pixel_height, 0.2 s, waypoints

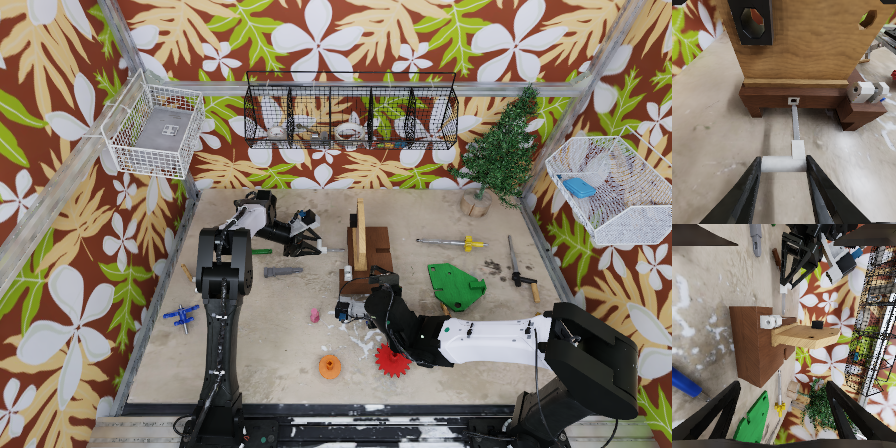R 95 739 426, -19 42 89, -2 -90 43, 91. L -54 814 604, 87 50 1, 2 0 -100, 42. Camera 874, 0 77 64, 100 0 0

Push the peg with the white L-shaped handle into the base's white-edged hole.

R375286134500500499500 L317244062501500500458
